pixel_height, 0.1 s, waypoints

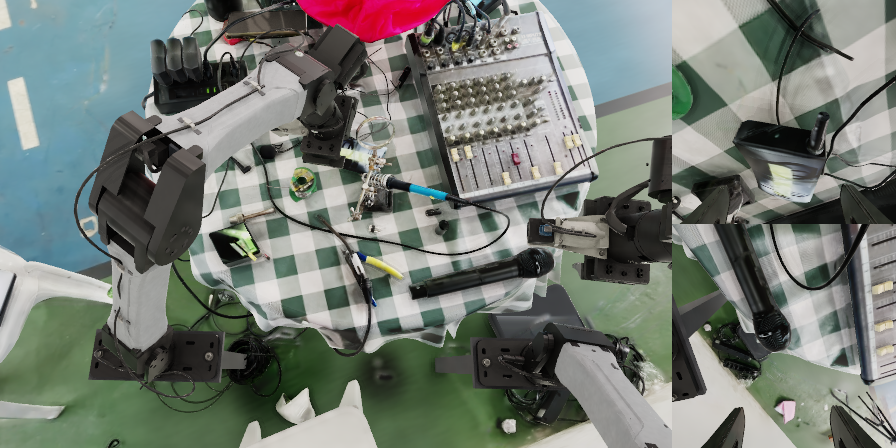R 345 629 163, -6 98 18, 10 -18 98, 56. L 10 742 372, 25 96 7, 23 -13 96, 71. Camera 803, 0 96 29, 100 0 0

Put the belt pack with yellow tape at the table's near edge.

R583244174501500500501 L343149045499499500499
